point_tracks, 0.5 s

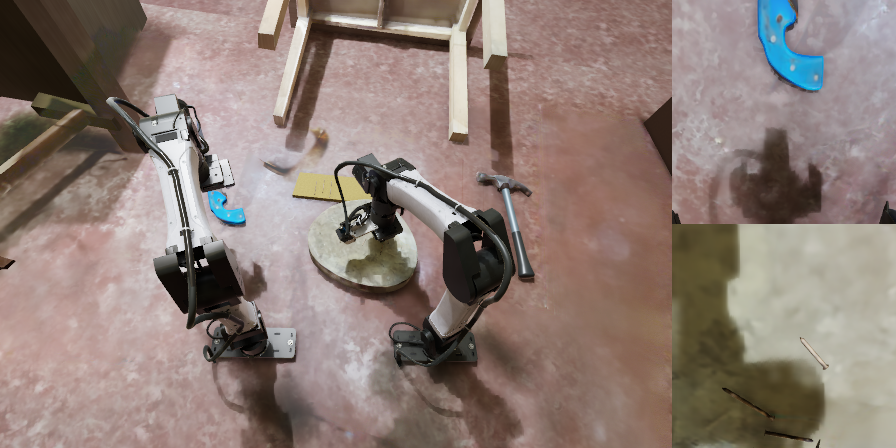R 114 28 921, 3 49 87, -37 -80 46, 23. L -294 -77 801, -11 28 95, 94 -27 19, 90. Camera 915, 2 -48 -88
0: (384.0, 210.5, 0.817)
1: (383.5, 241.6, 0.911)
2: (376.4, 228.0, 0.931)
10: (190.3, 166.5, 0.687)
11: (229.8, 183.6, 0.812)
12: (180.1, 196.1, 0.791)

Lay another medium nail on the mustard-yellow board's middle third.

0: (388.6, 217.8, 0.809)
1: (388.4, 247.1, 0.906)
2: (376.1, 235.9, 0.922)
10: (190.4, 166.5, 0.687)
11: (230.2, 183.5, 0.812)
12: (180.0, 196.1, 0.791)
